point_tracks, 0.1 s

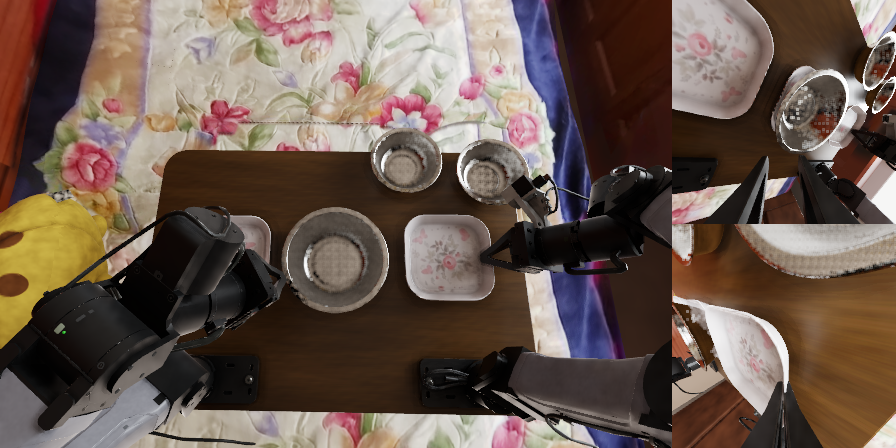R 254 54 577, -57 22 79, 82 17 55, 2. L -93 85 486, 39 3 92, 77 -56 -31, 33. Camera 609, -1 -28 -96
0: (568.7, 243.6, 0.483)
1: (485.2, 255.7, 0.571)
2: (493.0, 257.3, 0.583)
10: (206.2, 299.0, 0.376)
11: (283.1, 274.6, 0.478)
12: (256.2, 293.9, 0.495)

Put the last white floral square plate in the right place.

0: (569.4, 243.5, 0.480)
1: (485.4, 255.6, 0.568)
2: (492.3, 257.0, 0.580)
10: (206.3, 298.9, 0.376)
11: (283.4, 274.5, 0.478)
12: (255.9, 294.1, 0.495)
